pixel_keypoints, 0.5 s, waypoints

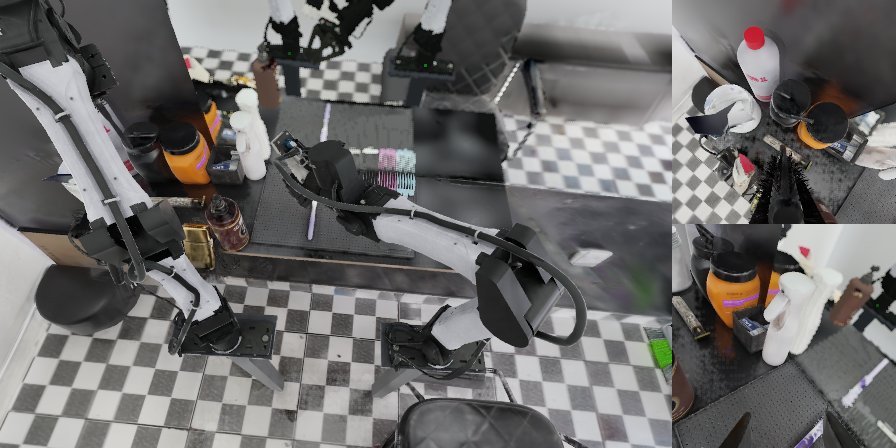R -92 -118 761, -59 -42 69, 68 -72 15, 40. L -416 -222 614, -36 -10 93, 83 -48 27, 12. Camera 831, 2 -49 -87

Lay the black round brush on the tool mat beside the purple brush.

R496439480447426470466387466 L271287528310313528300321540
